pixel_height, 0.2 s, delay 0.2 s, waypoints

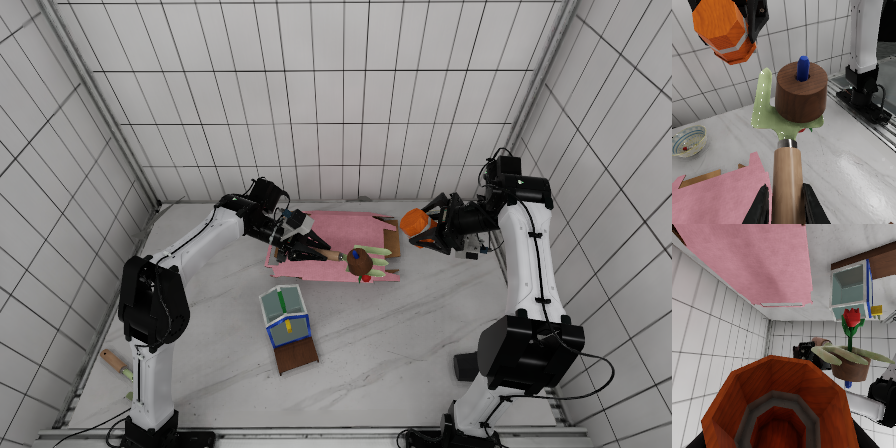R 171 570 484, -74 59 31, -31 10 -94, 62. L -39 650 479, 93 25 -26, -30 12 -95, 23. Camera 898, -1 75 66, 100 1 0

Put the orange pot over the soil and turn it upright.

R401226363506483525459 L322252249500499500477
